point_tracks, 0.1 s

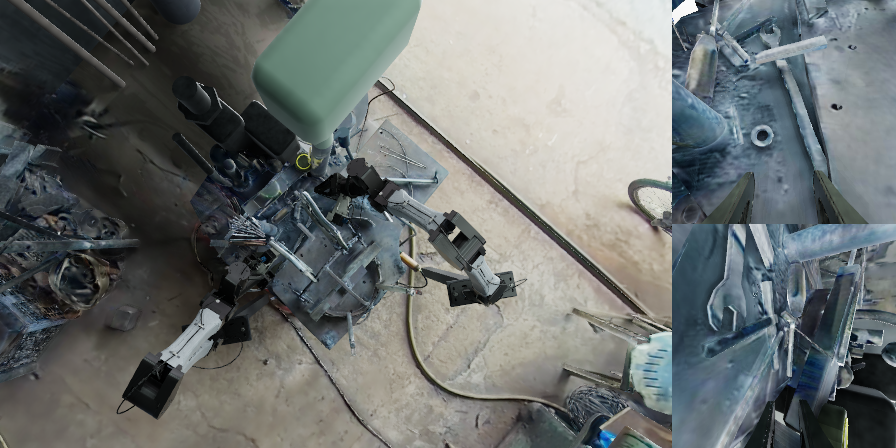R -50 -102 1215, -88 5 48, -48 -22 -85, 19. L -190 107 1223, 57 -46 68, 69 72 -10, 45. Camera 2073, -1 -5 -100
0: (354.8, 186.9, 1.158)
1: (322.8, 192.4, 1.232)
2: (316.2, 188.7, 1.199)
10: (245.9, 280.3, 1.141)
11: (281.3, 266.4, 1.220)
12: (267.1, 251.1, 1.226)

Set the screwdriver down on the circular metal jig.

0: (344.0, 186.6, 1.171)
1: (312.6, 192.9, 1.244)
2: (306.1, 189.6, 1.210)
10: (245.9, 280.3, 1.141)
11: (281.4, 266.5, 1.219)
12: (267.1, 251.0, 1.226)
